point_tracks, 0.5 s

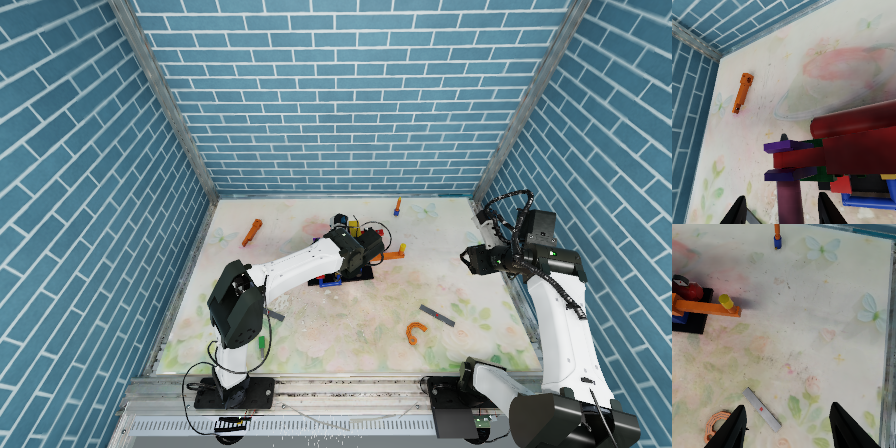R 359 81 717, -14 4 99, 97 -18 15, 54. L -50 74 803, -44 -13 89, 85 27 46, 45. Camera 861, -1 -64 -77
0: (508.4, 259.0, 0.599)
1: (460.6, 257.8, 0.712)
2: (486.1, 252.3, 0.723)
10: (337.2, 259.1, 0.696)
11: (328.6, 251.6, 0.818)
12: (309.2, 246.7, 0.788)

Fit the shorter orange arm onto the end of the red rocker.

0: (508.5, 259.0, 0.599)
1: (460.5, 257.8, 0.712)
2: (486.1, 252.3, 0.723)
10: (342.8, 262.4, 0.663)
11: (332.9, 254.4, 0.785)
12: (312.7, 249.0, 0.755)
